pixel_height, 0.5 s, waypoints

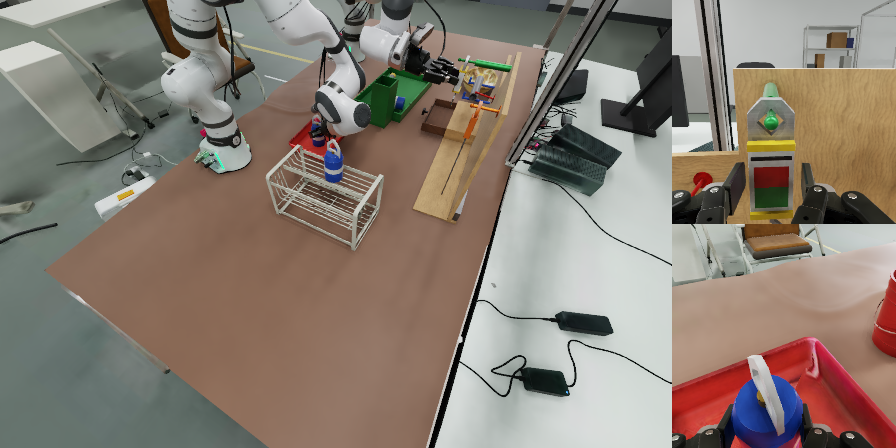R -82 694 988, -45 61 66, 83 1 56, 56. L 380 436 893, 84 13 -53, -53 -1 -85, 50. Camera 757, -1 80 59, 100 1 0

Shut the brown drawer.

R326117122494520504460 L444086260525496544450
